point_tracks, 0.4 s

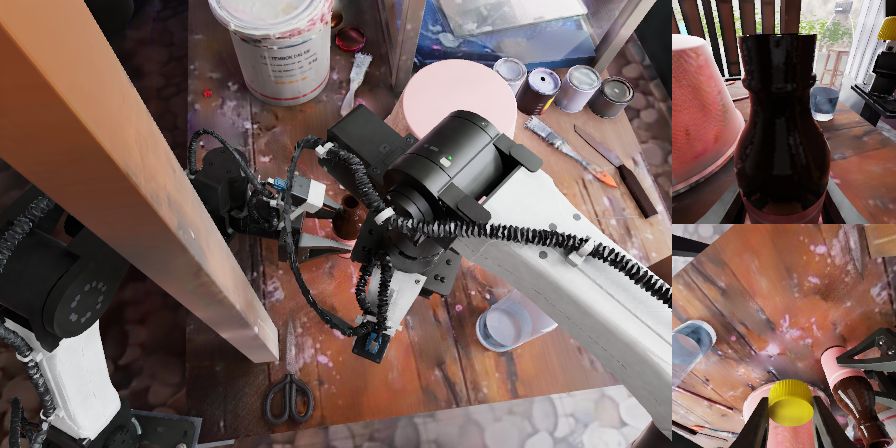R 72 55 546, -1 37 93, -92 -36 13, 30. L 13 11 676, 99 17 4, -13 89 -44, 49. Camera 718, 0 -39 -92
0: (415.1, 235.6, 0.435)
1: (418.4, 279.7, 0.543)
2: (377.7, 263.5, 0.549)
10: (262.3, 217.6, 0.672)
11: (342.2, 253.7, 0.661)
12: (348.3, 210.5, 0.691)

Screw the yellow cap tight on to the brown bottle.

0: (409.5, 226.5, 0.432)
1: (399.0, 265.4, 0.544)
2: (382.7, 259.2, 0.546)
10: (278.1, 256.2, 0.678)
11: (356.2, 288.2, 0.668)
12: (360.9, 270.8, 0.677)
